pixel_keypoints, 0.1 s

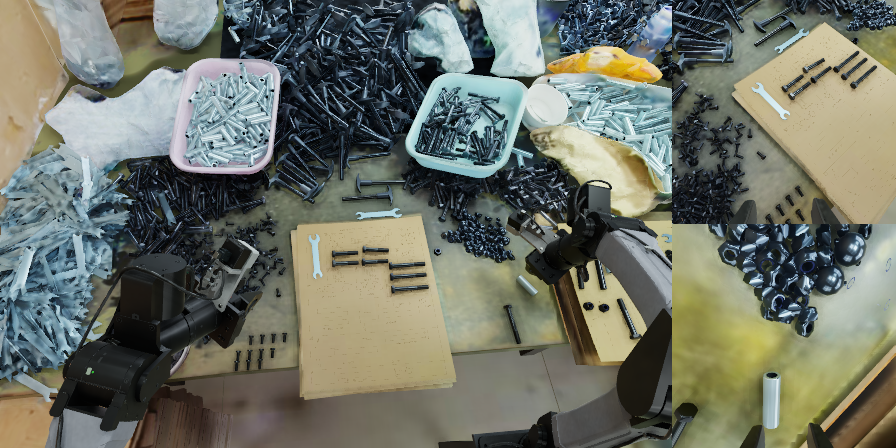R 424 87 849, -2 30 95, 78 -59 20, 26. L -140 105 629, 45 -19 87, 80 52 -30, 34. Camera 870, -1 -48 -88

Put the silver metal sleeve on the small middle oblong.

R729546521690576517707555517 L354644500425614499399584501
